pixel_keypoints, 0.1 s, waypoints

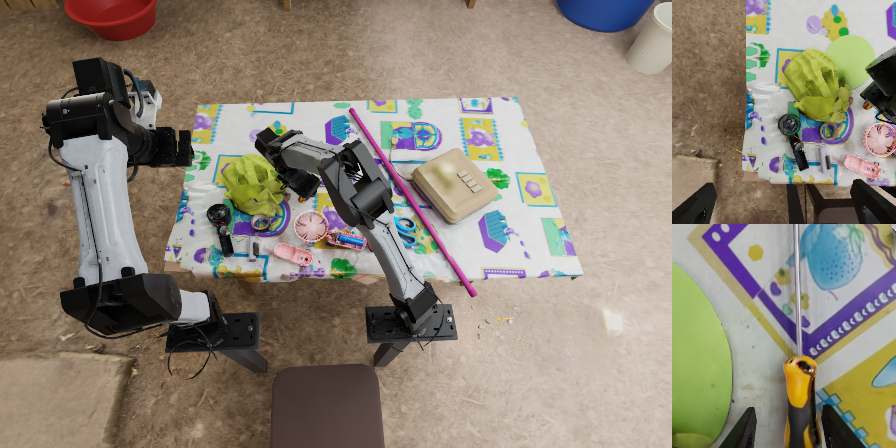R -82 -100 1040, 18 22 96, 77 58 -28, 46. L -332 -134 715, -2 0 100, 100 -3 2, 95. Camera 885, 1 -47 -88

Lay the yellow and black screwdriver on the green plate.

R460427503466442502481458503 L299378500
